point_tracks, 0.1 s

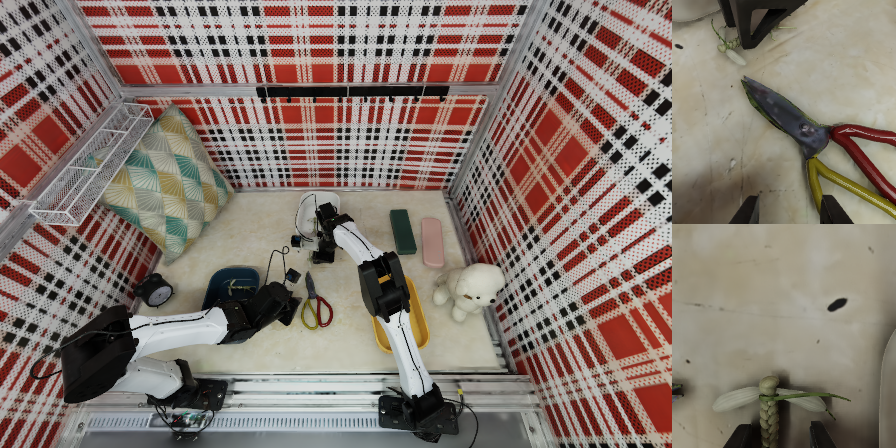R -69 119 1010, -40 49 78, 4 -84 55, 28. L -126 225 863, 39 -5 92, 83 45 -33, 30. Camera 892, 0 -61 -79
0: (329.4, 242.7, 0.917)
1: (316.0, 263.6, 0.997)
2: (317.1, 251.4, 1.023)
10: (270.7, 311.1, 0.753)
11: (301.0, 302.4, 0.855)
12: (288.3, 293.6, 0.872)

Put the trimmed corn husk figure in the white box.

0: (327.5, 248.9, 0.942)
1: (315.2, 268.6, 1.022)
2: (315.8, 260.4, 1.042)
10: (270.7, 311.1, 0.753)
11: (301.0, 302.4, 0.855)
12: (288.3, 293.6, 0.871)
